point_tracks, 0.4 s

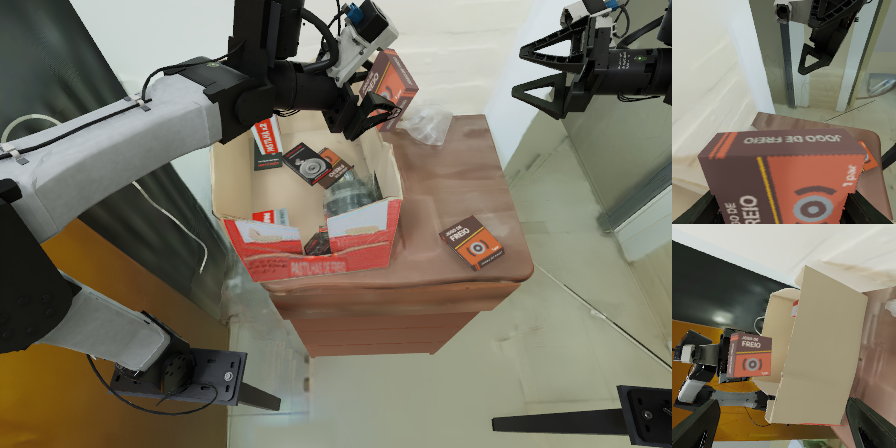R 270 -215 532, -92 -14 37, 33 23 92, 91. L 65 -187 524, 87 -12 48, 33 86 -39, 75. Camera 649, -4 -48 -87
0: (625.1, 72.8, 0.488)
1: (530.0, 48.1, 0.481)
2: (519.5, 95.0, 0.583)
10: (304.8, 86.7, 0.466)
11: (395.3, 116.8, 0.505)
12: (369.8, 68.0, 0.542)

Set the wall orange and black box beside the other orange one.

0: (595.2, 78.2, 0.494)
1: (516.0, 32.1, 0.463)
2: (489.0, 103.4, 0.559)
10: (379.4, 100.0, 0.488)
11: (477.1, 103.1, 0.480)
12: (454.7, 66.3, 0.517)
